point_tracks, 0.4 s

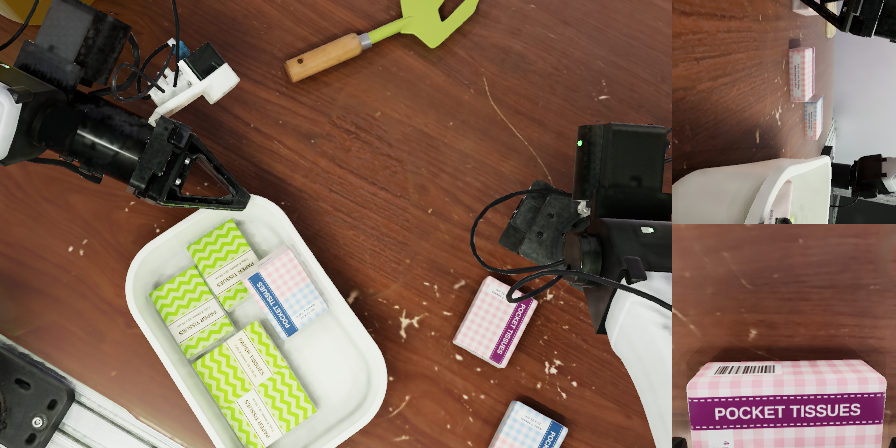R 229 22 745, 16 0 99, 86 49 -14, 82. L -93 -24 705, 88 41 25, 28 -1 -96, 4. Camera 760, 0 -21 -98
0: (596.3, 250.5, 0.627)
1: (526.7, 220.8, 0.752)
2: (623.3, 273.2, 0.738)
10: (108.3, 139.4, 0.675)
11: (235.8, 196.5, 0.694)
12: (231.9, 197.7, 0.716)

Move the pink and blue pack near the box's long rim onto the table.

0: (569.1, 263.8, 0.580)
1: (492.1, 220.4, 0.702)
2: (588.0, 283.7, 0.697)
10: (107.7, 140.3, 0.679)
11: (234.5, 196.4, 0.704)
12: (229.3, 197.4, 0.726)
